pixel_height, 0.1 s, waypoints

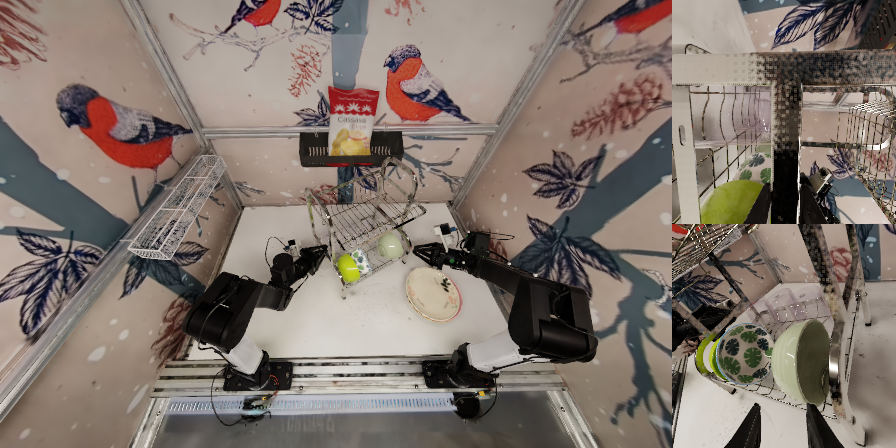R 291 638 406, -88 23 42, 48 49 73, 29. L -50 651 419, 69 10 72, 8 -100 6, 19. Camera 797, -1 77 64, 100 1 0

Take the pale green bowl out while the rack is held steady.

R414249157501500500501 L324250145499499500487
